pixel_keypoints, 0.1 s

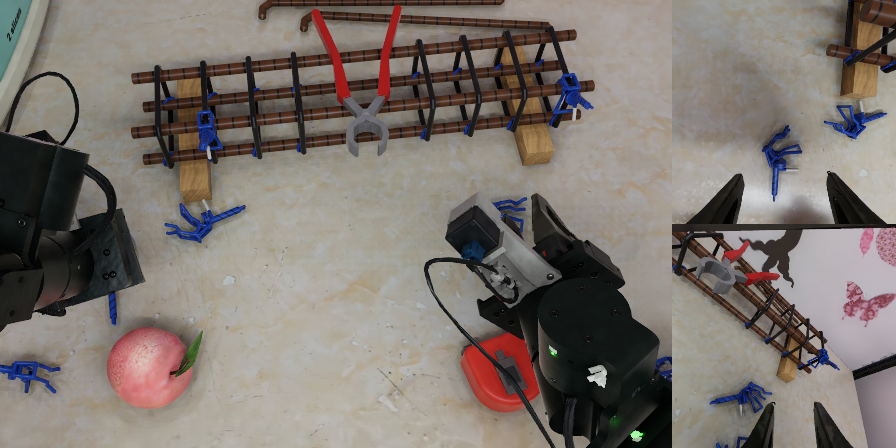R 168 -4 659, -6 -73 68, 67 -53 -51, 31. L -228 32 709, 0 -2 100, 96 -27 -1, 65. Camera 710, -1 -47 -88

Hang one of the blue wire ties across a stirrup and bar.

R695687475649529477682482470 L213572498302545500222581498
